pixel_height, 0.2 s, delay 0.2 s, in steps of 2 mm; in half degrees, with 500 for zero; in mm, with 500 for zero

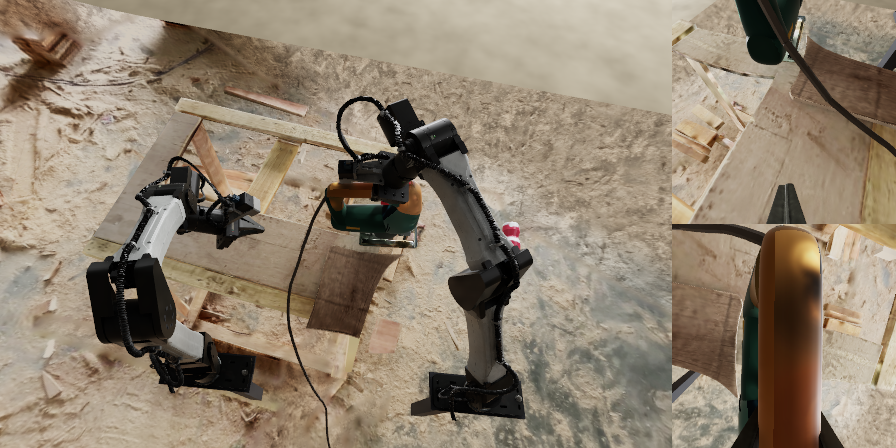R 96 717 463, -31 93 18, 5 -17 98, 28. L -169 802 413, 84 54 10, 13 -1 -99, 0. Camera 1655, 1 88 47, 100 -1 0

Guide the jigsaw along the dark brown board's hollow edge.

R373185476508499504472 L259229427
